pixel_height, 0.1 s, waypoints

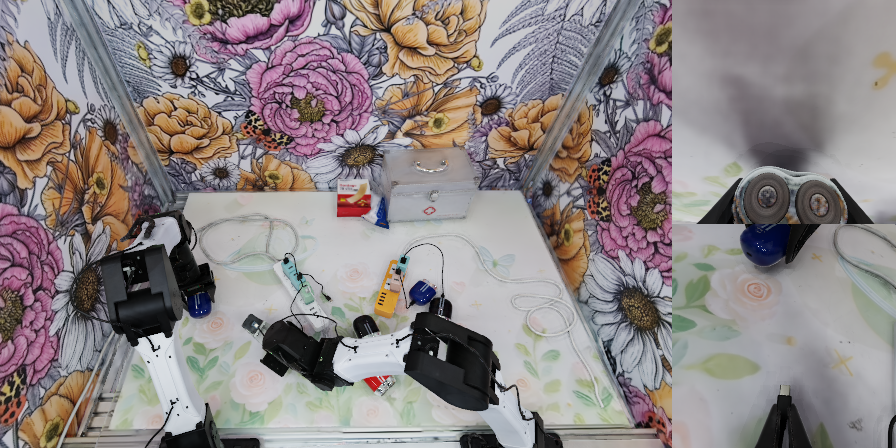R -161 844 364, -61 60 52, 53 -19 83, 8. L -345 850 462, 10 97 -24, 92 0 39, 59. Camera 881, 0 76 65, 100 0 0

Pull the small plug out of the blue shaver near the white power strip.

R268340023500499498520 L201304022500500500513
